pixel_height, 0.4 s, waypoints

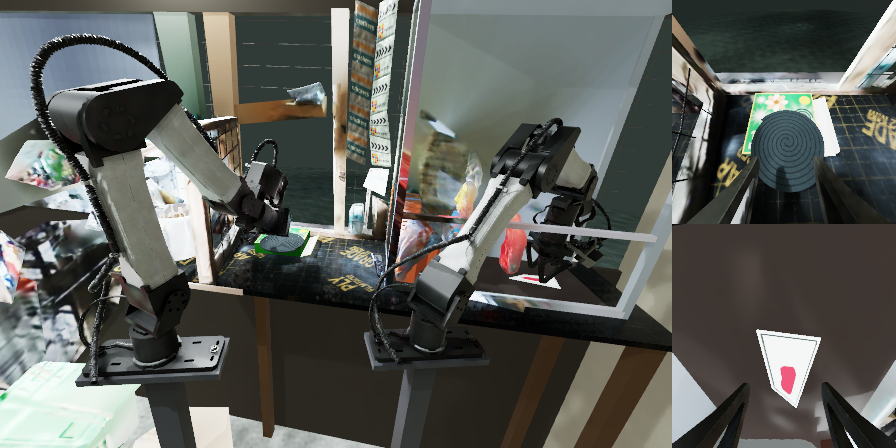R 543 380 686, -4 100 3, -22 2 -98, 72. L -145 313 752, 10 53 84, 99 1 -12, 56. Camera 407, 2 37 93, 100 -5 0

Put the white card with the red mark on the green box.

R538271027500500500501 L275226105541496483500
